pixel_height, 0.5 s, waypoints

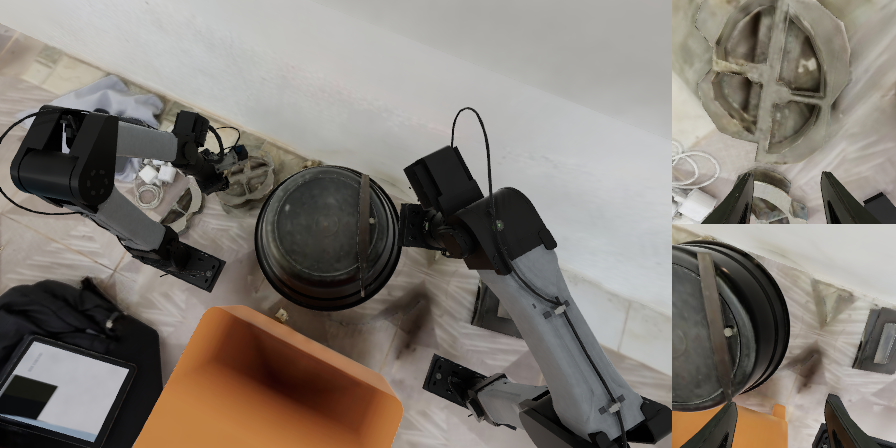R 154 579 122, -1 98 20, 99 3 -10, 64. L -316 874 319, 12 99 6, 49 0 -87, 50. Camera 997, 0 98 22, 100 0 0

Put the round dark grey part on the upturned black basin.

R377220387493493507495 L245171119503515491491
